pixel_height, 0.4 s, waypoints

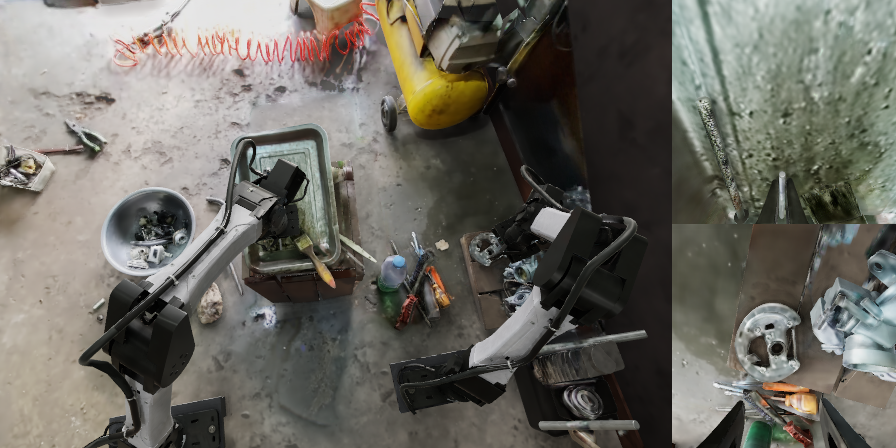R 445 918 251, 18 98 6, 40 -1 -92, 52. L -131 791 257, -3 98 18, 99 1 11, 4. Camera 1156, 0 95 32, 100 0 0

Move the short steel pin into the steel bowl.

R506245238500500500499 L275219411502501499496
